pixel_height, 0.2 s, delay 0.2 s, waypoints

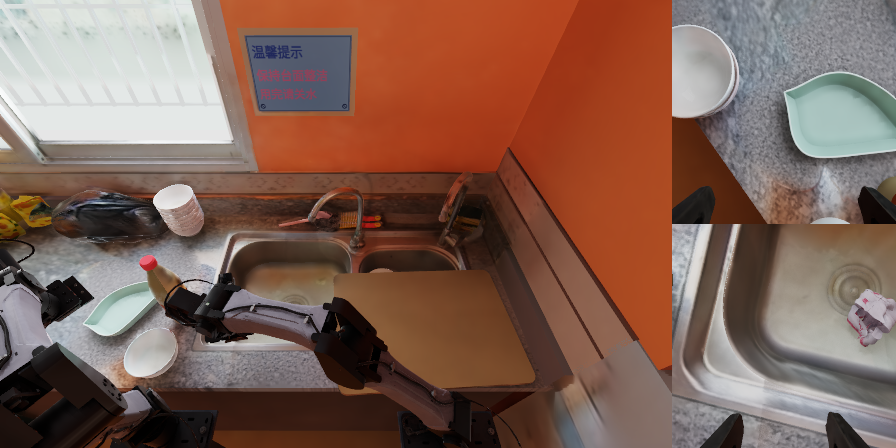R -253 734 341, -12 90 41, 97 3 23, 52. L -607 626 314, -39 87 31, 60 -2 80, 90. Camera 818, 0 73 68, 100 0 0

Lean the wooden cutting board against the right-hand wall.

R267311074523498456499 L059314193500500499501
